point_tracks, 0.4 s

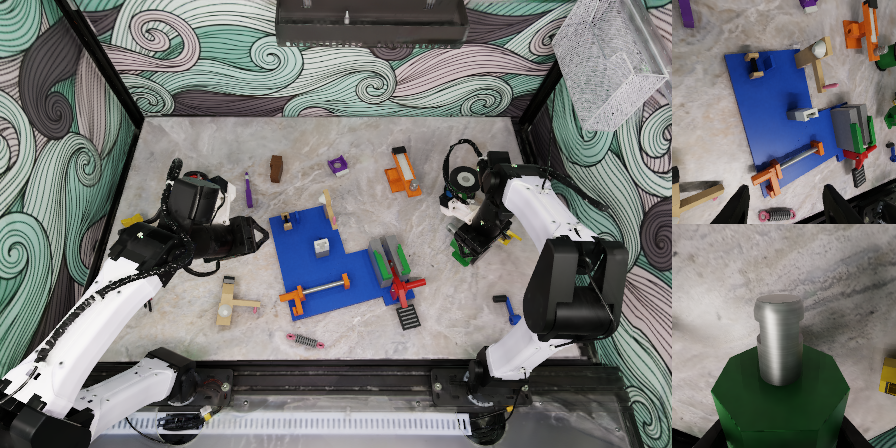R 309 49 889, 0 51 86, 77 -54 32, 58. L -161 28 767, 44 0 90, 87 -23 -43, 51. Camera 890, 1 -48 -88
0: (490.7, 217.8, 0.786)
1: (461.2, 255.5, 0.876)
2: (484.0, 236.1, 0.901)
10: (208.1, 240.8, 0.660)
11: (267.6, 234.3, 0.752)
12: (239.3, 242.3, 0.782)

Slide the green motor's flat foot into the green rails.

0: (471.7, 195.3, 0.760)
1: (452.2, 232.4, 0.856)
2: (458.7, 220.1, 0.872)
10: (208.1, 240.7, 0.660)
11: (267.8, 234.2, 0.752)
12: (239.3, 242.1, 0.782)
